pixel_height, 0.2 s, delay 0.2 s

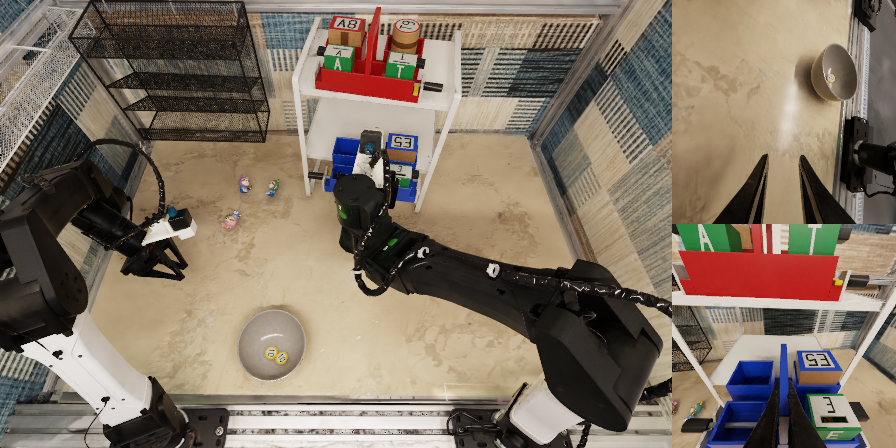R 62 479 429, 18 9 98, 98 -2 -18, 8. L -322 635 278, 60 76 -24, 18 -42 -89, 29. Camera 744, -1 86 52, 100 1 0

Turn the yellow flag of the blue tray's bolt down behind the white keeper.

R374132271502498502492 L179270109500500500501
